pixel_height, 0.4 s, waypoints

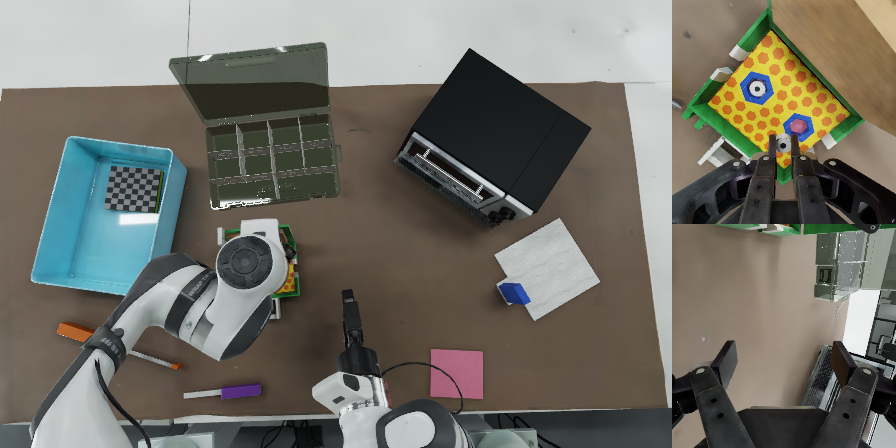R 33 762 -53, -11 62 78, -6 -78 62, 80. L -124 812 5, -4 100 -4, 64 5 77, 14. Camera 877, 1 99 14, 100 -1 0

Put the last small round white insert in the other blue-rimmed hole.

R348303115502500500501 L280270060503499498486
